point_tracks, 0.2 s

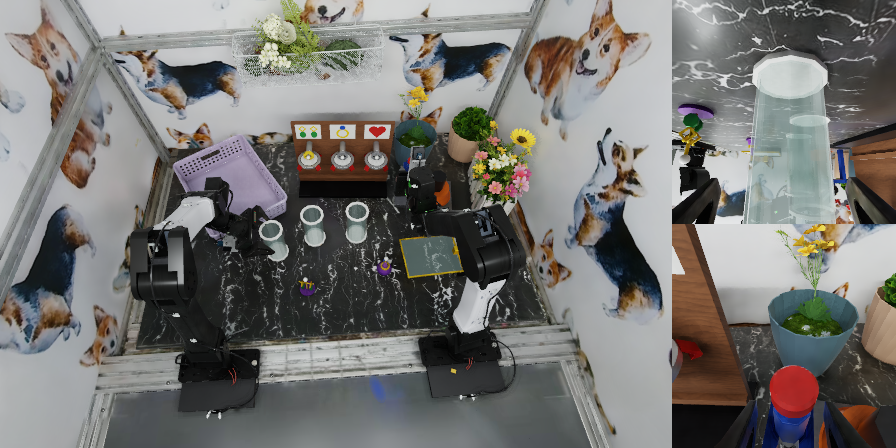R 219 -160 1076, -2 -65 76, 100 -3 -1, 45. L -186 40 1019, 69 31 65, -13 -83 54, 86. Camera 977, -2 -52 -85
0: (417.3, 193.7, 0.985)
1: (398.8, 170.2, 1.077)
2: (420.8, 169.4, 1.076)
10: (231.8, 224.7, 0.941)
11: (269.0, 222.4, 1.048)
12: (270.0, 254.8, 0.990)

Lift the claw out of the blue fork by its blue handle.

0: (417.3, 193.6, 0.986)
1: (401.4, 170.0, 1.077)
2: (418.1, 169.5, 1.076)
10: (218.7, 218.1, 0.907)
11: (258.7, 215.3, 1.013)
12: (259.2, 249.3, 0.957)
